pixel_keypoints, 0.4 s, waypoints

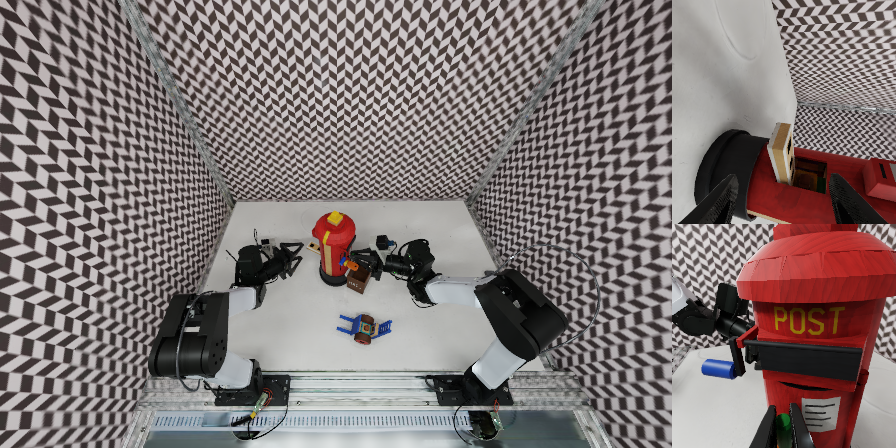R 55 96 705, -97 -18 17, 25 -76 61, 11. L -127 98 794, 69 -37 62, 17 -75 -64, 65. Camera 797, -1 -63 -78

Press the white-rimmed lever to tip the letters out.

R564560500524551505526542497 L433568499464528496463556504
